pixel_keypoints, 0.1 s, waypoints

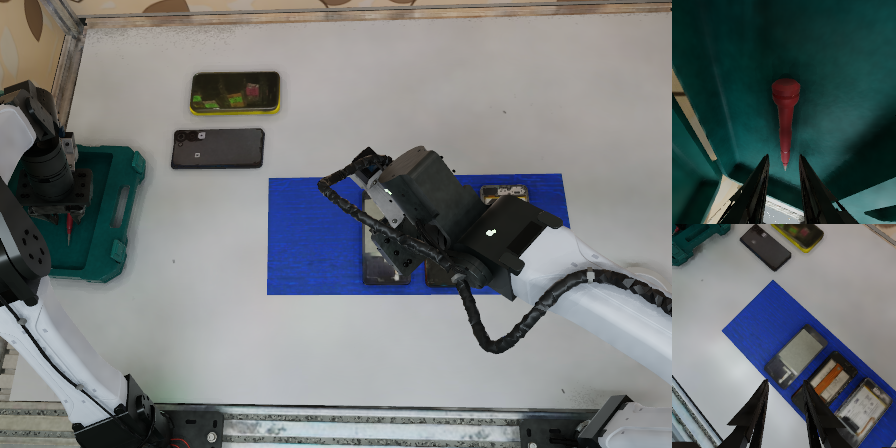R 70 1 739, -33 -7 94, 72 -66 21, 36. L -444 -12 916, -18 53 83, 97 -3 23, 33. Camera 847, -6 -37 -93

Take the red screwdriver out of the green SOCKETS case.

R597512500539520500566482499 L217428506250492505220492507
